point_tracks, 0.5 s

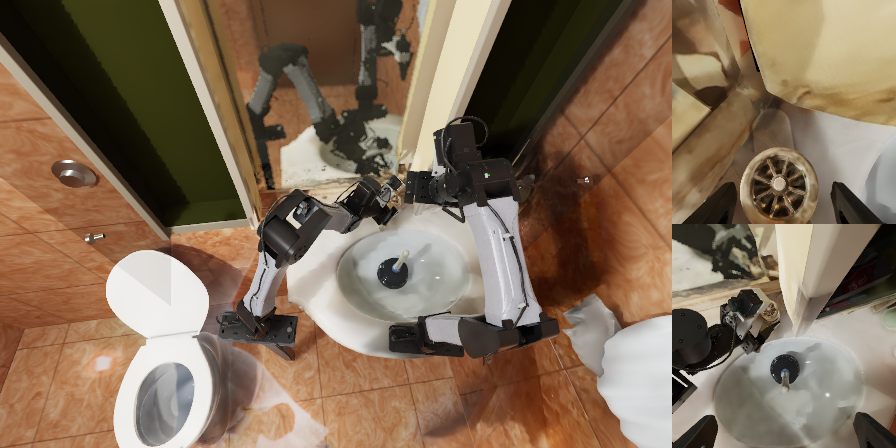R 216 -72 729, 1 -2 100, 100 10 -1, 92. L 178 -66 1019, 71 -16 68, 55 73 -40, 63. Camera 931, 2 -46 -89
0: (448.0, 187.9, 0.609)
1: (405.8, 190.4, 0.730)
2: (454.6, 195.1, 0.729)
10: (367.6, 208.2, 0.937)
11: (399.9, 212.6, 1.002)
12: (383.7, 194.3, 1.036)

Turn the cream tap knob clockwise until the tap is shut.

0: (448.0, 187.9, 0.609)
1: (405.8, 190.5, 0.730)
2: (454.6, 195.1, 0.728)
10: (381.8, 218.3, 0.926)
11: (404.8, 206.5, 1.012)
12: (380.8, 195.7, 1.028)
